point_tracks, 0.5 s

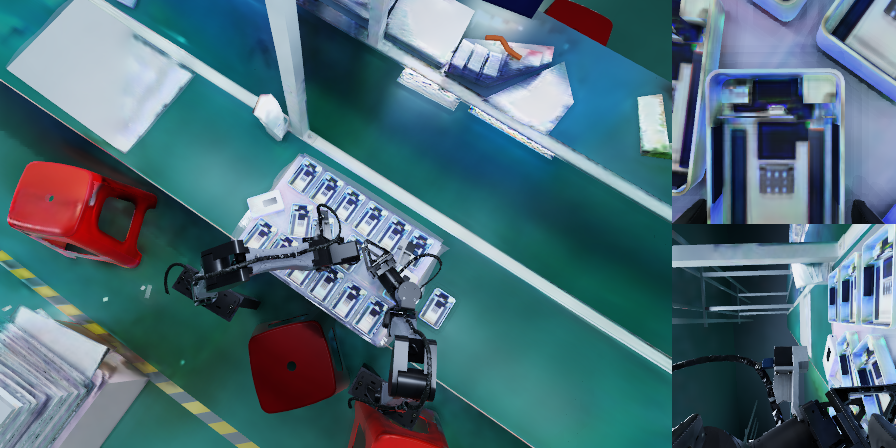R 86 64 1204, -58 -79 20, -1 25 97, 92. L -37 57 1315, -1 -21 98, 100 -1 1, 79. Camera 1317, 0 -22 -97
0: (392.4, 281.8, 1.180)
1: (368.1, 242.7, 1.150)
2: (365.0, 250.9, 1.258)
10: (323.1, 253.4, 1.198)
11: (339.9, 242.5, 1.316)
12: (307.7, 242.8, 1.315)

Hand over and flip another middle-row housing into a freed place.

0: (392.4, 281.9, 1.179)
1: (368.1, 242.7, 1.149)
2: (365.0, 250.9, 1.258)
10: (322.7, 253.5, 1.197)
11: (336.5, 242.8, 1.315)
12: (310.2, 243.1, 1.314)
